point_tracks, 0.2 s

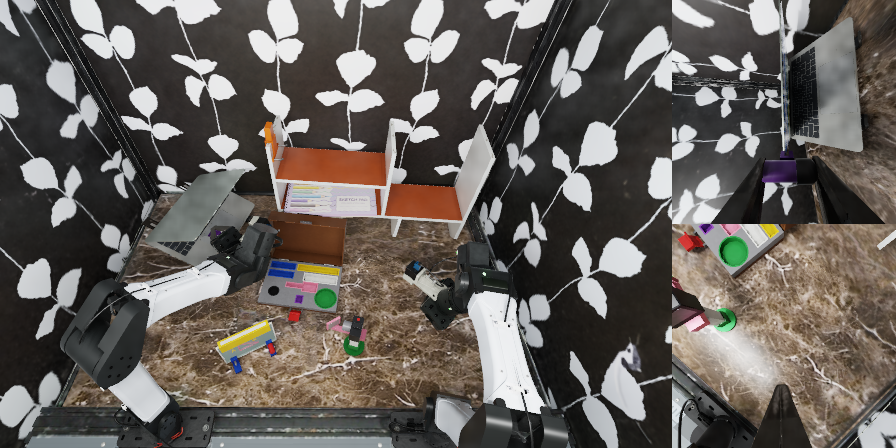R 210 201 790, -30 36 88, 71 -53 46, 0. L -304 31 872, -65 -40 64, 25 69 68, 48. Camera 882, 2 -65 -76
0: (456.0, 300.7, 0.684)
1: (422.1, 311.5, 0.785)
2: (427.1, 306.0, 0.795)
10: (241.3, 257.2, 0.794)
11: (226.0, 244.2, 0.895)
12: (213.4, 227.0, 0.849)

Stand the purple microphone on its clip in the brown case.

0: (456.2, 300.7, 0.684)
1: (422.2, 311.4, 0.785)
2: (427.1, 306.0, 0.795)
10: (247.5, 261.4, 0.779)
11: (231.2, 255.3, 0.881)
12: (217.5, 239.7, 0.845)
